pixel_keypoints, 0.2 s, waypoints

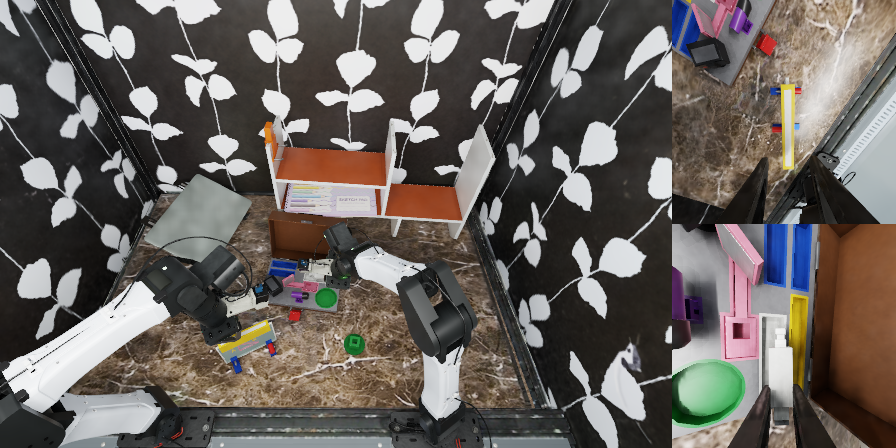R -19 146 969, -33 29 90, 9 -94 33, 22. L -230 232 739, 16 57 81, 46 68 -57, 44. Camera 882, 2 -65 -76

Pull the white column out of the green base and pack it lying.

R508569495493585499494575492 L372625500402676496392636502
